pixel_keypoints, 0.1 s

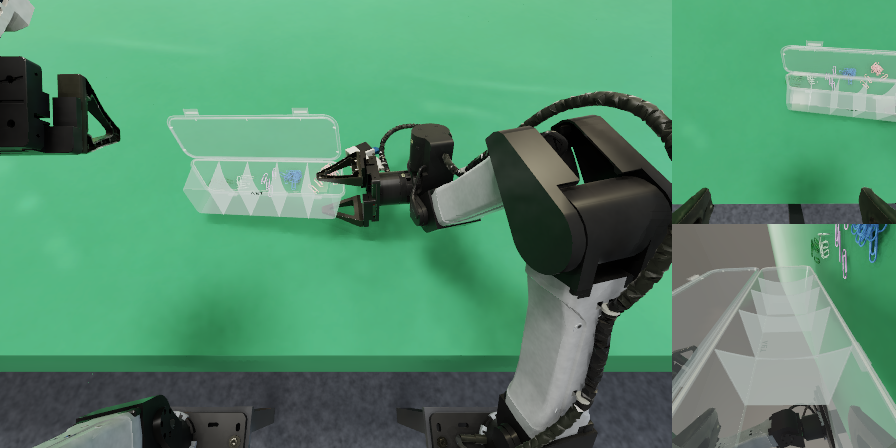R -17 -52 568, -100 8 3, 8 62 78, 81. L -268 -88 322, 1 -2 100, 100 -1 -1, 93. Camera 568, 1 -46 -89

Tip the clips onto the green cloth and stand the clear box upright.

R558461493484453494491488501 L103292500
